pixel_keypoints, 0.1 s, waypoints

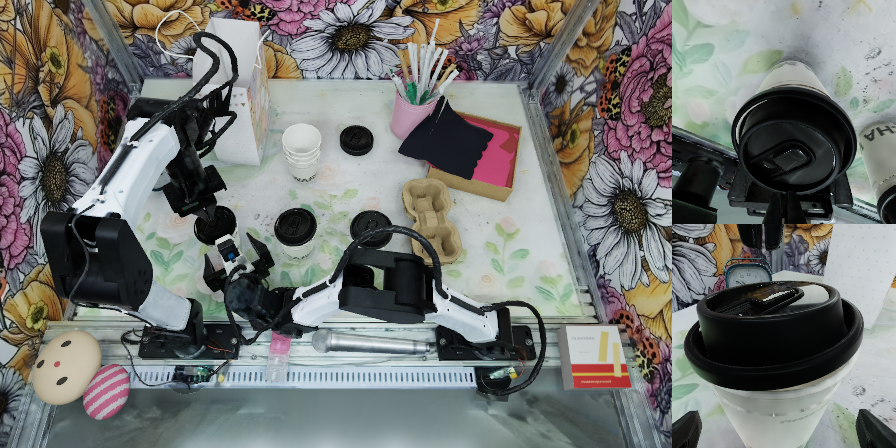R -230 54 896, -50 -68 53, 86 -45 23, 94. L -255 -17 823, 5 59 80, 85 -45 28, 5. Camera 889, 2 -46 -89

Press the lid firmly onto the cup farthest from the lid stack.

R410589504362548501412507505 L353422502381478504366488503
